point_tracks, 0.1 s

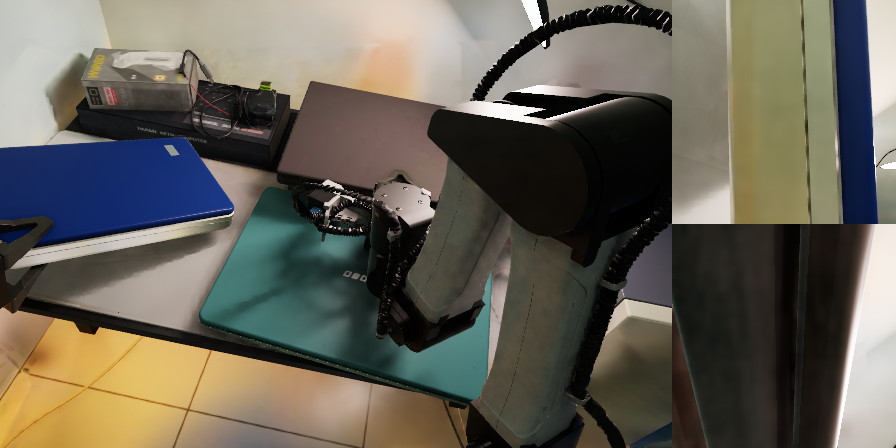R 85 -53 666, 13 -62 77, 13 -76 -63, 31. L -326 18 521, 44 -45 78, 31 -74 -60, 40. Camera 538, 11 -65 -75
0: (394.1, 241.6, 0.573)
1: (393.0, 200.8, 0.683)
2: (400.6, 171.1, 0.650)
10: (-82.1, 303.1, 0.428)
11: (38.6, 219.9, 0.504)
12: (42.2, 259.0, 0.539)

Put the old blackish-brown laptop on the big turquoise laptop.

0: (397.2, 241.2, 0.569)
1: (399.4, 190.6, 0.667)
2: (402.7, 179.1, 0.654)
10: (-87.0, 296.5, 0.424)
11: (34.9, 224.6, 0.510)
12: (35.7, 237.1, 0.523)
